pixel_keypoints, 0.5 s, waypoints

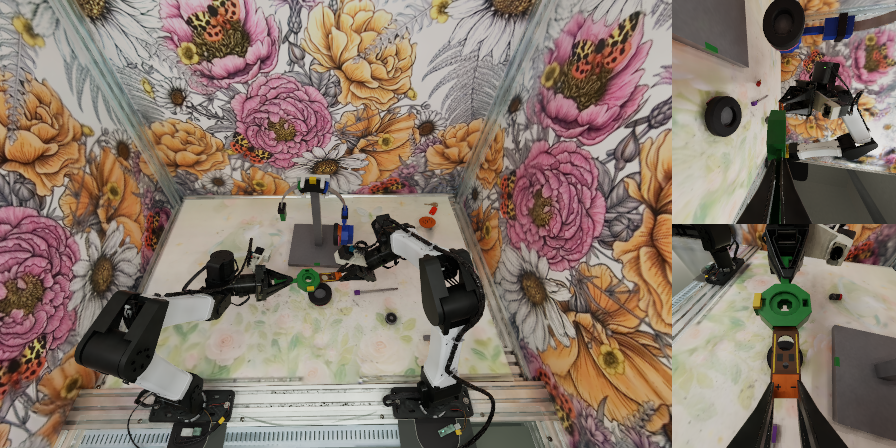R 19 151 887, -82 47 33, -21 -78 60, 24. L -139 161 848, 96 -3 28, 20 -63 -75, 7. Camera 887, 0 -64 -77

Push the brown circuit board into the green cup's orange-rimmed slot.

R539549500505580507504572491 L408590500452582504451587496
